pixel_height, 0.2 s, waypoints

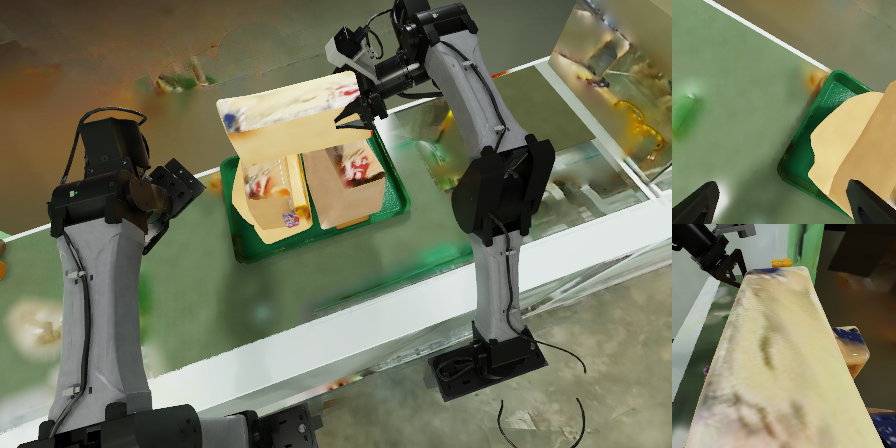R -54 480 467, -93 34 -14, -15 -1 99, 75. L -340 521 304, -30 84 45, 68 -15 72, 92. Camera 770, -8 90 44, 100 9 0

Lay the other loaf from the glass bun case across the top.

R326098317502496512461 L167205248501501500500
